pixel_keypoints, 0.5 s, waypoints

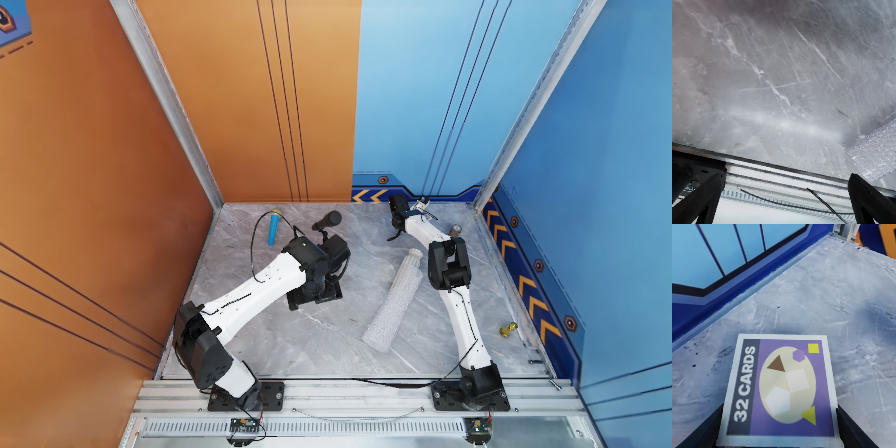R 331 -12 1157, 55 -2 84, 70 57 -44, 73. L -58 209 764, -2 58 81, 97 -20 17, 92. Camera 909, 0 -65 -76

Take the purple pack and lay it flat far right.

R569502509574495503587509509 L477587500500606501458622499
